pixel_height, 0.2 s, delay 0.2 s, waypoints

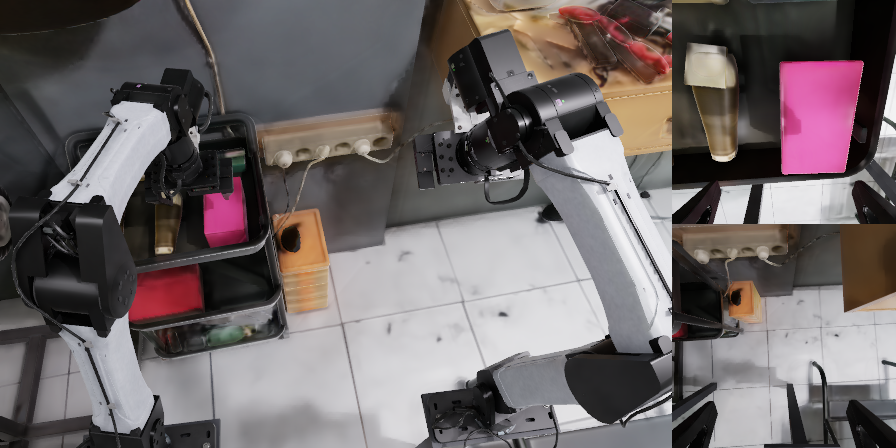R 178 538 424, -6 89 46, 99 -1 15, 95. L -224 713 489, 1 100 10, 99 -2 14, 95. Camera 848, 2 85 52, 100 -2 0

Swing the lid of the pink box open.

L212197111495497499500
